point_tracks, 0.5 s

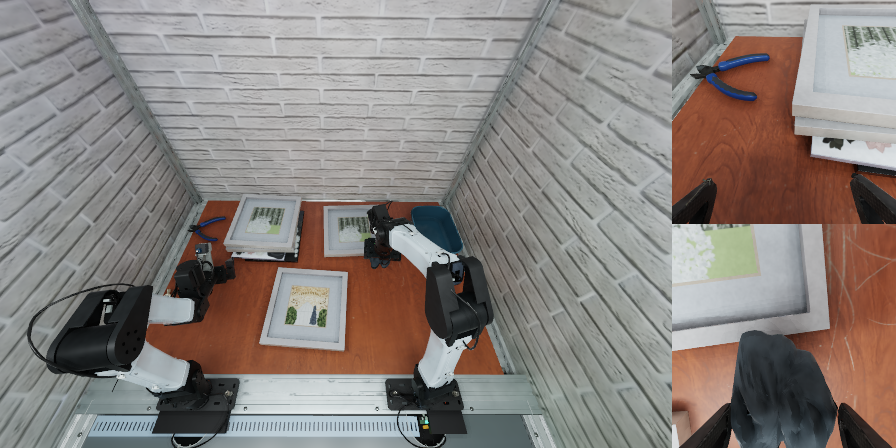R 159 111 840, 8 38 92, 99 5 -10, 74. L -422 135 837, -15 -40 90, 99 -8 12, 93. Camera 802, 1 -63 -78
0: (384.2, 245.0, 0.729)
1: (367.2, 254.1, 0.845)
2: (393.8, 255.9, 0.835)
10: (205.5, 283.0, 0.728)
11: (234.1, 260.2, 0.844)
12: (200.6, 263.6, 0.830)

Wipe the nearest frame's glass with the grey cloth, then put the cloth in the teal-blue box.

0: (385.9, 239.7, 0.710)
1: (367.4, 246.6, 0.827)
2: (392.5, 248.6, 0.823)
10: (205.5, 283.0, 0.728)
11: (234.1, 260.2, 0.844)
12: (200.5, 263.5, 0.829)
